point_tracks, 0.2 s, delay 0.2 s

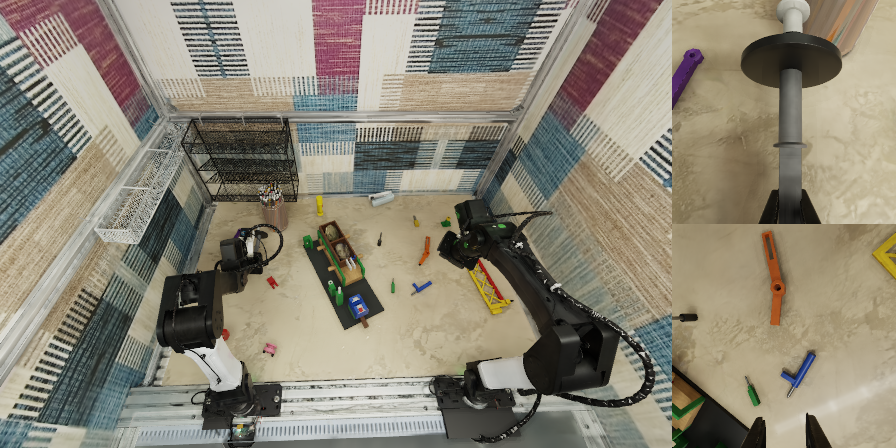R 323 93 827, -4 28 96, 83 54 -12, 25. L -283 114 990, 5 -17 98, 100 3 -5, 12. Camera 889, 0 -63 -78
0: (466.7, 247.6, 0.712)
1: (439.9, 251.6, 0.829)
2: (453.5, 260.1, 0.824)
10: (242.0, 267.7, 0.871)
11: (259.5, 256.7, 0.989)
12: (250.5, 256.4, 0.990)

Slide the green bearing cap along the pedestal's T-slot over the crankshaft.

0: (466.6, 247.6, 0.712)
1: (439.6, 251.5, 0.829)
2: (453.6, 260.3, 0.824)
10: (241.4, 266.7, 0.867)
11: (257.2, 255.2, 0.984)
12: (251.5, 255.1, 0.985)
